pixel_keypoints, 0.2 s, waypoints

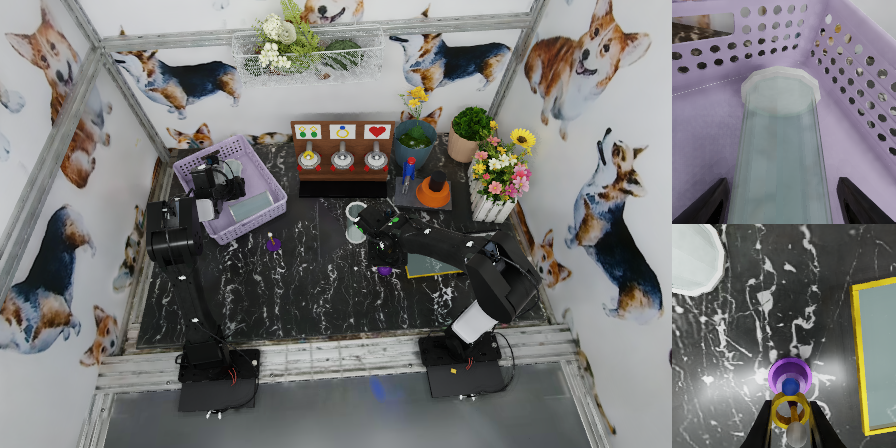R 138 100 1011, 3 32 95, 100 5 -5, 25. L -346 -135 1201, 11 -41 91, 97 -17 -19, 74. Camera 977, -2 -52 -85

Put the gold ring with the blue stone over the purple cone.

R553543522543560519555560519 L382457501408436502384443500
